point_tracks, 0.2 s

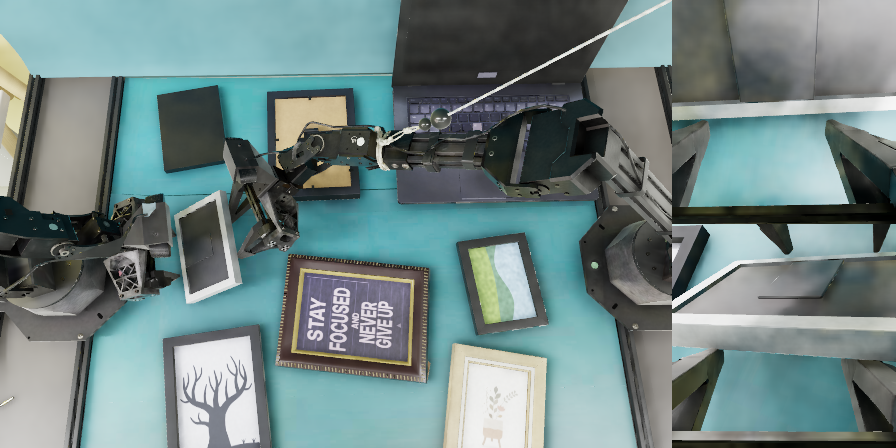R -161 19 806, -70 62 35, -39 -74 54, 65. L -269 50 830, 44 17 88, 18 94 -28, 65. Camera 830, 0 -29 -96
0: (285.2, 187.4, 0.764)
1: (243.2, 256.4, 0.783)
2: (228.4, 216.4, 0.829)
10: (113.1, 244.4, 0.725)
11: (175.5, 279.3, 0.819)
12: (170.9, 230.1, 0.842)

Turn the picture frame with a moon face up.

0: (285.4, 185.7, 0.759)
1: (242.7, 254.9, 0.778)
2: (227.7, 214.8, 0.823)
10: (113.1, 244.7, 0.725)
11: (174.5, 280.0, 0.820)
12: (170.2, 230.9, 0.844)
